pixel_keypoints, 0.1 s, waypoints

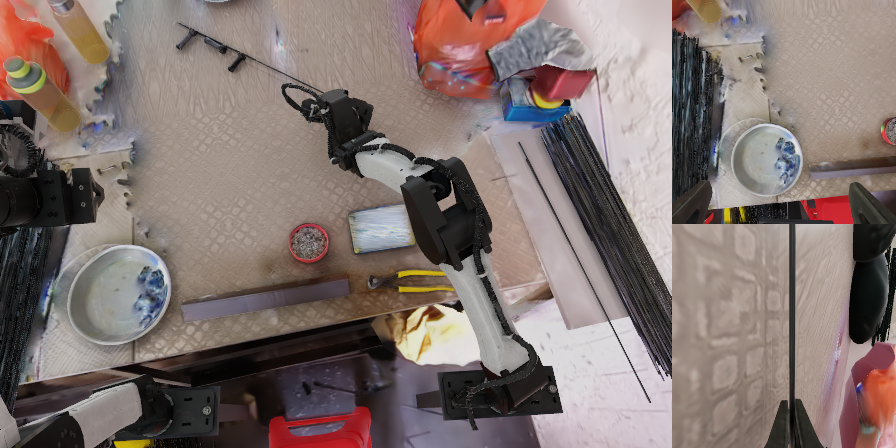R 49 -259 1005, 17 -59 79, 25 -75 -61, 4. L -372 -38 603, -3 -12 99, 100 -6 3, 94. Camera 851, 0 -39 -92

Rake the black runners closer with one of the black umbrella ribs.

R515347508511321507513310512 L165467500
